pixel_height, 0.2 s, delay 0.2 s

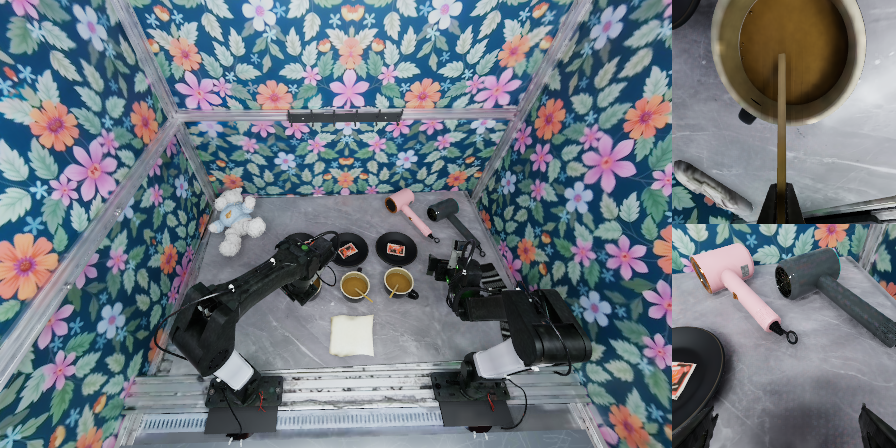R 379 796 503, 8 41 91, 99 3 -10, 96. L -125 762 356, -25 96 11, 73 26 -64, 5. Camera 876, 0 77 64, 100 0 0

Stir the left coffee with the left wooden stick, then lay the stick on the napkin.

R445259080 L287286131487539517495
